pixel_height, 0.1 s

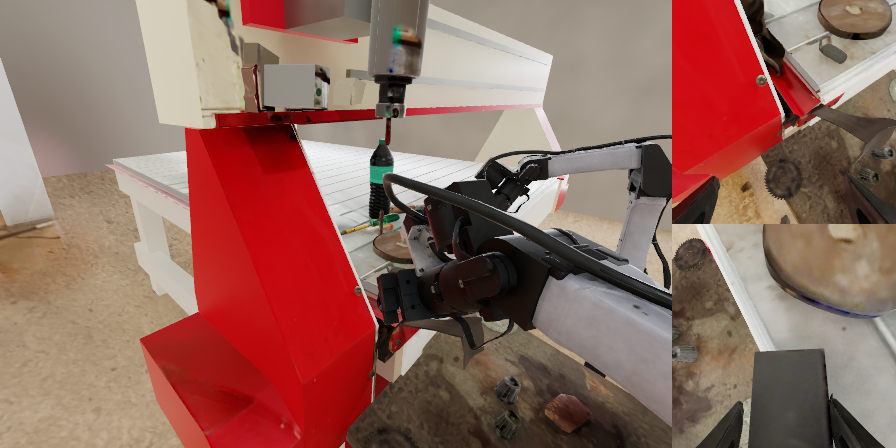R 387 366 826, -60 78 -19, -33 -2 94, 58. L 113 284 410, -18 64 75, 97 1 23, 88. Camera 605, 0 37 93, 100 0 0

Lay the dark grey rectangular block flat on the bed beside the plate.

R464228261499487510490 L411304313499503499501
